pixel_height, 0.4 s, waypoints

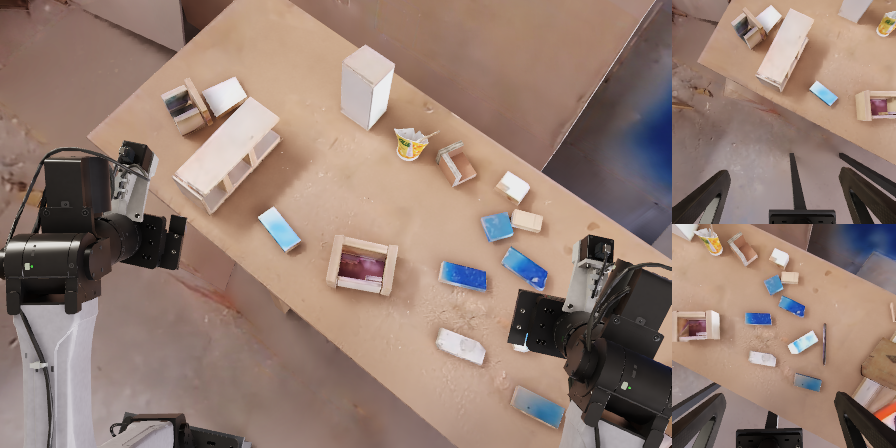R 288 753 161, 10 89 45, 97 0 -22, 92. L -256 745 282, 8 87 49, 98 2 -20, 92. Camera 1060, 0 93 36, 100 0 0

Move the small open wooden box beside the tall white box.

L180207299500529502453
